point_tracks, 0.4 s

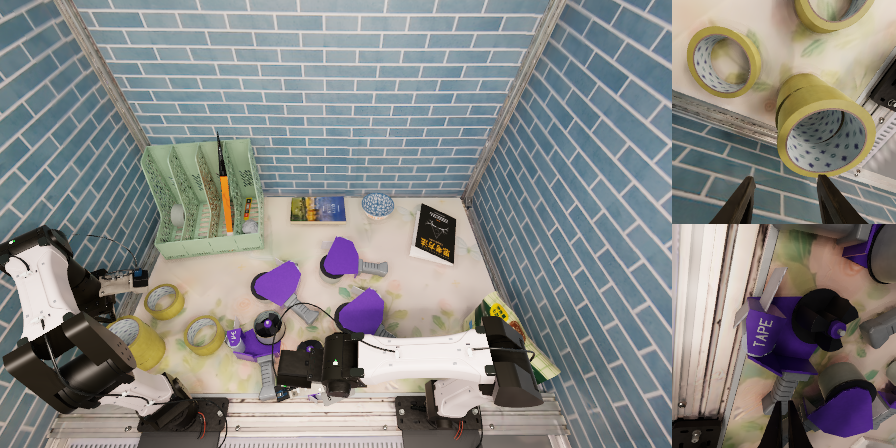R -16 335 694, -9 43 90, -34 -86 38, 5. L -523 200 718, 0 65 76, 43 69 -58, 45. Camera 880, 1 -64 -77
0: (333.3, 373.2, 0.587)
1: (330.8, 379.0, 0.690)
2: (327.1, 367.4, 0.699)
10: (77.8, 284.3, 0.626)
11: (110.7, 322.4, 0.699)
12: (110.6, 298.4, 0.737)

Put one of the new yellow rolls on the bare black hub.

0: (333.3, 373.1, 0.587)
1: (330.7, 378.7, 0.690)
2: (327.2, 367.6, 0.699)
10: (80.3, 286.3, 0.634)
11: (112.4, 323.6, 0.707)
12: (112.1, 299.9, 0.744)
